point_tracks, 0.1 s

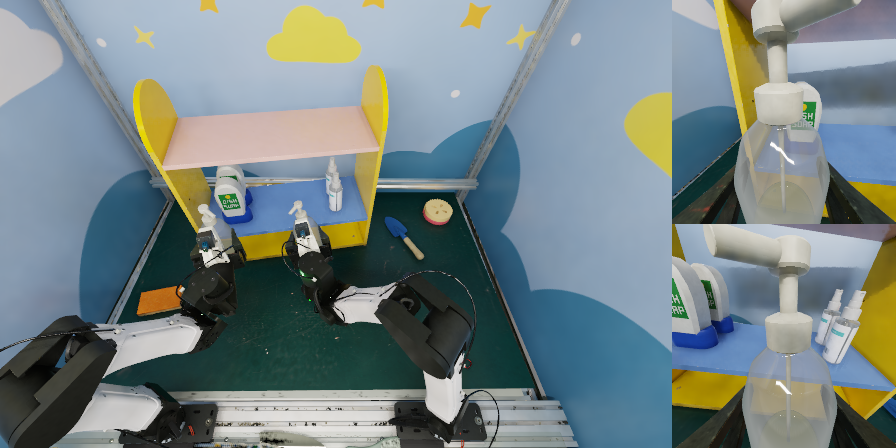R -80 25 767, -20 -72 66, 97 -23 4, 69. L -296 29 700, -29 -79 53, 95 -22 20, 68. Camera 800, 2 -63 -78
0: (313.3, 269.0, 0.687)
1: (291.0, 236.7, 0.765)
2: (322.5, 229.2, 0.769)
10: (221.6, 278.7, 0.636)
11: (236.1, 231.8, 0.708)
12: (199.5, 239.8, 0.691)

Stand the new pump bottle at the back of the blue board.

0: (312.0, 262.6, 0.670)
1: (297.1, 224.3, 0.737)
2: (315.0, 221.6, 0.742)
10: (221.5, 278.7, 0.636)
11: (227.5, 233.6, 0.704)
12: (208.1, 237.9, 0.695)
